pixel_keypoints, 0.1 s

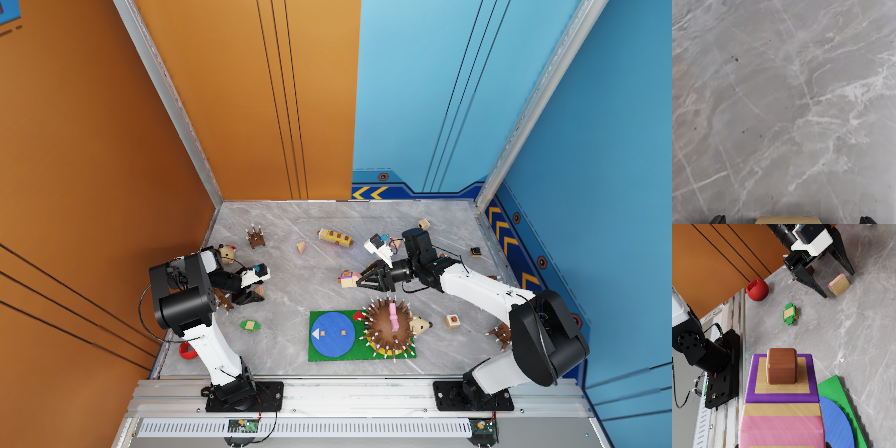R 69 157 770, -94 27 20, 14 -24 96, 31. L -258 226 936, 62 39 68, 22 75 -63, 61. Camera 884, -1 -65 -76

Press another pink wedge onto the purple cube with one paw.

R567569500524586520525582481 L394587505426617500424582507
